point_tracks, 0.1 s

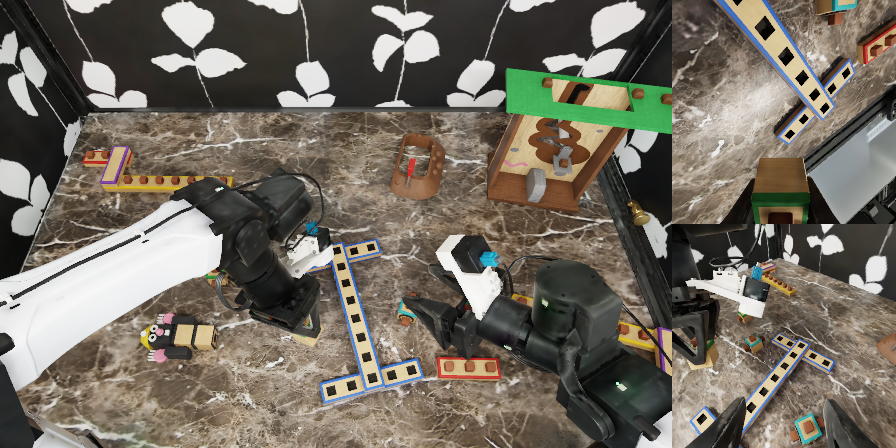R 117 83 573, -72 -28 63, 65 -59 48, 57. L -45 142 607, 37 67 64, 80 12 -59, 31. Camera 712, -1 -53 -85
0: (514.6, 326.9, 0.497)
1: (408.4, 307.4, 0.554)
2: (440.5, 268.8, 0.591)
10: (261.7, 275.0, 0.530)
11: (317.5, 331.2, 0.592)
12: (290.0, 321.6, 0.622)

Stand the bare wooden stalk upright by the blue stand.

0: (517.4, 329.0, 0.500)
1: (408.1, 312.9, 0.542)
2: (435.4, 268.1, 0.579)
10: (272.2, 252.6, 0.536)
11: (328.8, 311.7, 0.589)
12: (318.9, 309.5, 0.603)
